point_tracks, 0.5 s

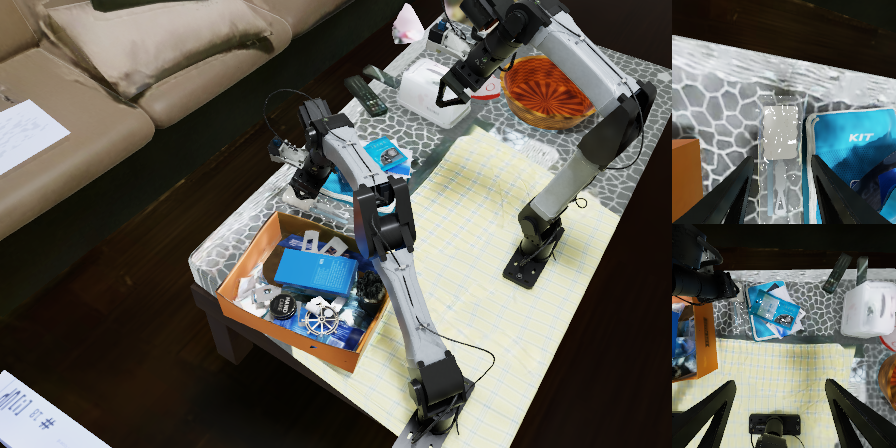R 236 -272 1210, -41 37 83, 55 -62 55, 92. L -68 -88 1369, -28 40 87, 43 -76 49, 60. Camera 1060, 0 -65 -76
0: (488.8, 54.7, 1.110)
1: (439.3, 104.6, 1.179)
2: (463.7, 77.2, 1.241)
10: (320.1, 160.4, 1.264)
11: (314.5, 173.6, 1.388)
12: (298.5, 198.8, 1.349)

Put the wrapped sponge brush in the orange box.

0: (488.8, 54.6, 1.110)
1: (439.3, 104.5, 1.179)
2: (463.7, 77.1, 1.241)
10: (315.5, 171.0, 1.295)
11: (312.6, 185.3, 1.419)
12: (296.4, 209.6, 1.379)
